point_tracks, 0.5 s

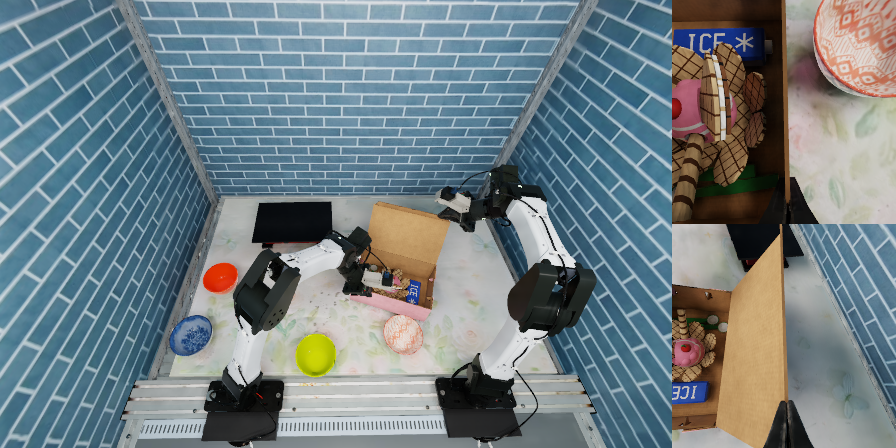R 319 -25 851, -63 12 77, 30 -88 38, 2. L 101 218 883, 49 69 54, -31 71 -63, 2. Camera 889, 1 -64 -77
0: (483.0, 209.5, 0.759)
1: (441.5, 219.1, 0.847)
2: (442.7, 212.6, 0.856)
10: (350.8, 271.0, 0.819)
11: (367.7, 297.1, 0.876)
12: (369.3, 290.8, 0.890)

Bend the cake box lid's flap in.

0: (482.1, 215.2, 0.751)
1: (440.9, 220.8, 0.845)
2: (442.2, 214.7, 0.850)
10: (350.8, 270.8, 0.818)
11: (367.8, 297.0, 0.875)
12: (369.3, 291.5, 0.888)
